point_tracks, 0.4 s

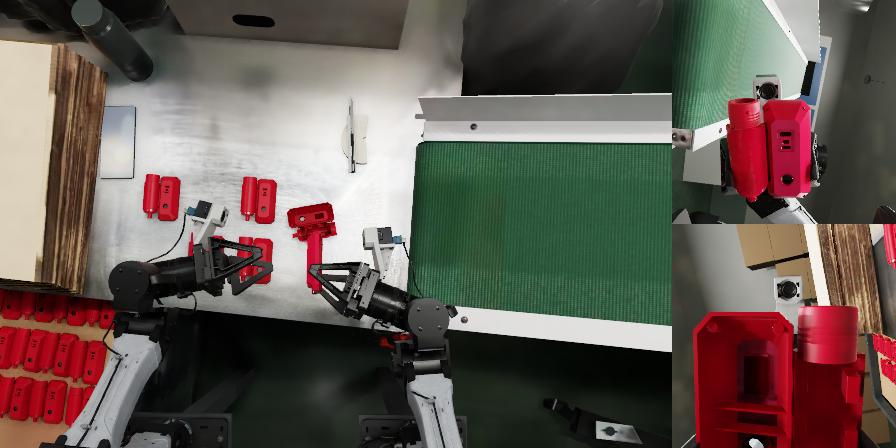R -30 82 828, -93 -36 6, -6 32 95, 71. L -119 59 830, 98 -18 1, -4 -30 -95, 94. Camera 1083, -1 -12 -99
0: (388.6, 304.3, 0.821)
1: (317.7, 269.2, 0.785)
2: (316.1, 282.2, 0.871)
10: (184.6, 275.2, 0.828)
11: (252.9, 252.5, 0.775)
12: (266.2, 269.1, 0.884)

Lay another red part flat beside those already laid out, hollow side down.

0: (389.1, 304.9, 0.815)
1: (317.4, 272.0, 0.782)
2: (315.7, 281.7, 0.858)
10: (185.5, 275.9, 0.830)
11: (253.9, 253.9, 0.777)
12: (266.9, 270.4, 0.886)
